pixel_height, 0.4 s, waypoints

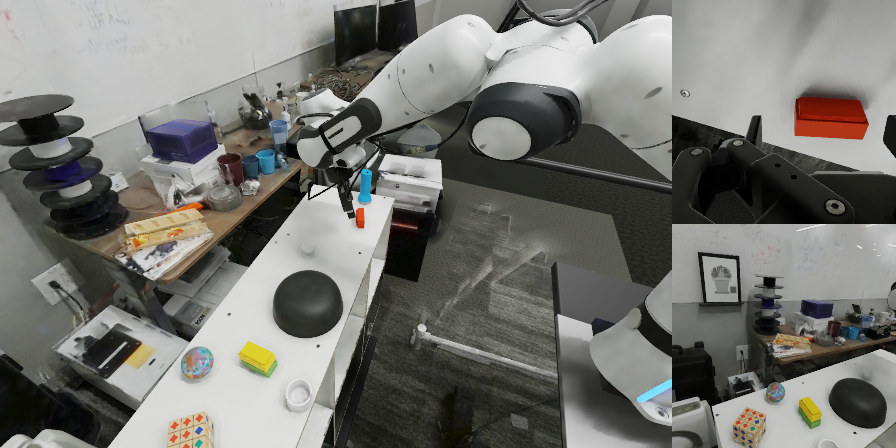R 45 572 767, 28 96 -2, -2 3 100, 88. Camera 633, 0 63 77, 100 0 0

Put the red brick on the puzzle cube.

R356205064503506494500
